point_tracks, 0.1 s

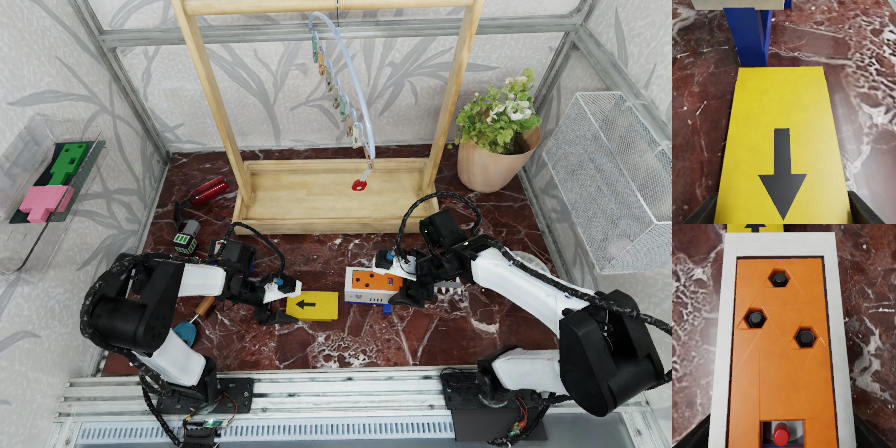R 132 140 838, -58 40 71, 9 -83 55, 72. L -101 197 897, 82 34 46, -4 84 -54, 69. Camera 867, -3 -56 -83
0: (435.0, 268.7, 0.753)
1: (394.0, 304.6, 0.813)
2: (394.3, 267.2, 0.863)
10: (249.1, 292.2, 0.842)
11: (292.8, 322.8, 0.873)
12: (296.6, 287.8, 0.922)

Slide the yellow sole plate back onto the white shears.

0: (435.0, 268.8, 0.753)
1: (394.1, 295.9, 0.824)
2: (394.3, 275.2, 0.852)
10: (237.9, 273.8, 0.805)
11: (283.9, 306.5, 0.833)
12: (289.0, 273.2, 0.880)
